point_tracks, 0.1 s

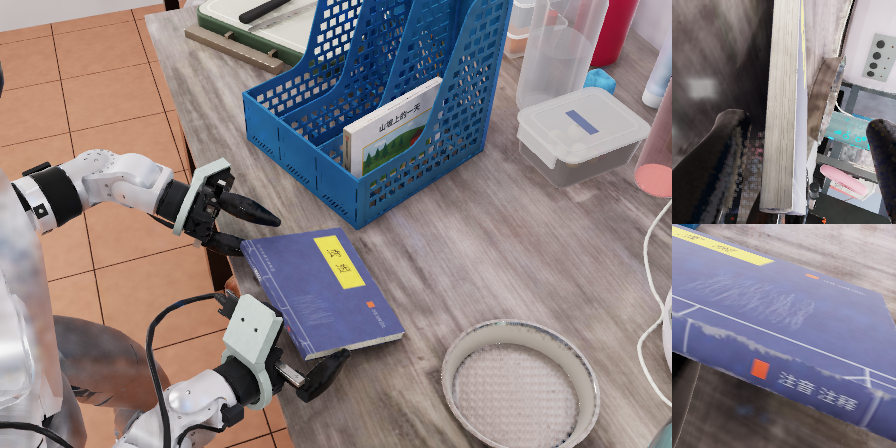R -26 126 809, 69 -35 63, 72 41 -56, 78. L -88 16 881, 92 38 12, 37 -67 -65, 50. Camera 706, 0 -69 -72
0: (229.6, 388.1, 0.733)
1: (283.3, 314.7, 0.836)
2: (344.3, 357.9, 0.782)
10: (172.3, 199.6, 0.866)
11: (273.0, 218.2, 0.859)
12: (255.9, 255.2, 0.904)

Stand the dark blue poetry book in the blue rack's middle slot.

0: (229.6, 388.1, 0.733)
1: (283.6, 314.9, 0.836)
2: (343.9, 357.7, 0.782)
10: (174.6, 208.1, 0.856)
11: (277.3, 224.7, 0.851)
12: (258.4, 265.9, 0.891)
